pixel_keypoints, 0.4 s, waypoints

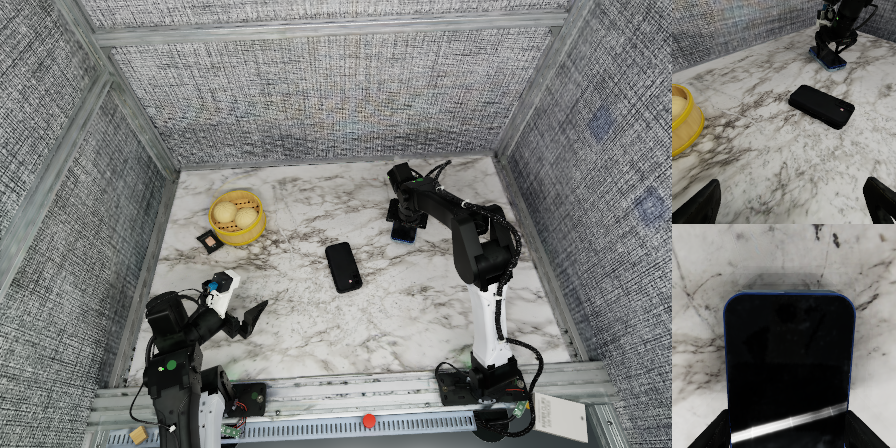R 215 -12 1069, 13 26 96, 96 21 -18, 71. L -199 155 791, 57 -42 71, 80 49 -35, 94. Camera 921, -3 -55 -83

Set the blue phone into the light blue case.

R573476500557489499583497501 L369652501432625499394581502
